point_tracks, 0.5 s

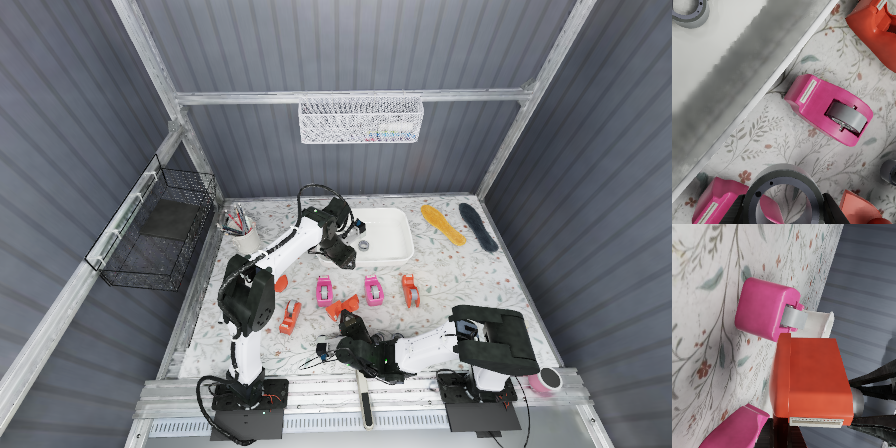R 28 269 818, -33 -42 84, -29 -81 -51, 9. L 36 122 865, 41 56 72, 62 41 -67, 42. Camera 886, -1 -63 -77
0: (362.0, 346.5, 0.716)
1: (346.7, 317.5, 0.825)
2: (344.0, 311.3, 0.810)
10: (331.2, 243.5, 0.779)
11: (353.8, 267.9, 0.844)
12: (341.1, 257.9, 0.886)

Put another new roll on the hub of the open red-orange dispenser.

0: (361.9, 346.6, 0.717)
1: (346.2, 316.7, 0.823)
2: (344.3, 312.4, 0.813)
10: (329.2, 261.0, 0.722)
11: (350.0, 286.8, 0.788)
12: (346.4, 282.9, 0.803)
